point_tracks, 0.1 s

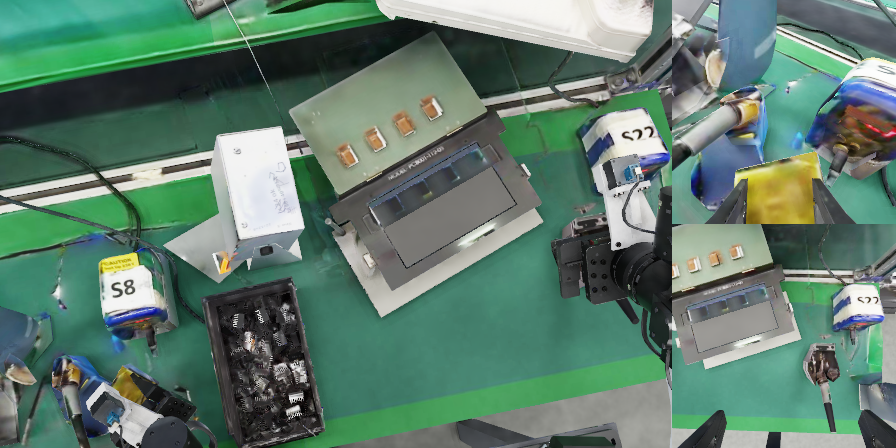R 298 17 869, -11 -29 95, 98 -21 5, 95. L -291 234 1063, -66 -46 59, 63 -77 11, 44. Camera 1177, 0 -20 -98
0: (652.4, 276.7, 0.755)
1: (550.1, 250.3, 0.866)
2: (646.9, 228.6, 0.872)
10: (172.8, 447.5, 0.993)
11: (141.8, 374.4, 1.067)
12: (111.0, 411.1, 1.060)

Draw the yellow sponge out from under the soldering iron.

0: (652.4, 276.8, 0.754)
1: (550.1, 250.3, 0.866)
2: (646.9, 228.6, 0.872)
10: (167.1, 451.3, 0.966)
11: (152.4, 374.0, 1.051)
12: (117.1, 402.5, 1.044)
